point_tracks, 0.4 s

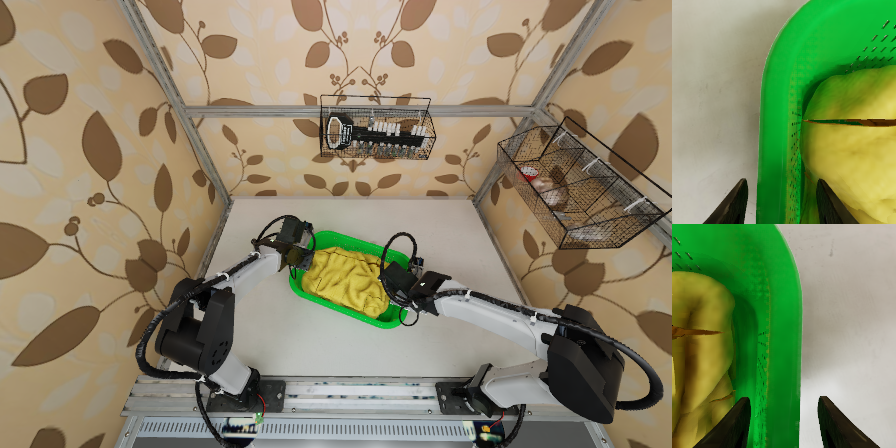R 226 224 745, 20 23 95, 94 22 -25, 50. L -111 118 823, 16 20 97, 94 27 -22, 50. Camera 792, -1 -63 -77
0: (412.1, 297.8, 0.631)
1: (396.7, 292.2, 0.754)
2: (419.5, 298.8, 0.737)
10: (292.1, 255.5, 0.707)
11: (313.2, 261.1, 0.815)
12: (294.9, 255.0, 0.830)

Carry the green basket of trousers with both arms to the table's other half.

0: (412.3, 296.4, 0.629)
1: (396.4, 289.4, 0.753)
2: (419.4, 296.8, 0.736)
10: (291.1, 256.0, 0.709)
11: (312.9, 261.8, 0.816)
12: (294.3, 255.5, 0.833)
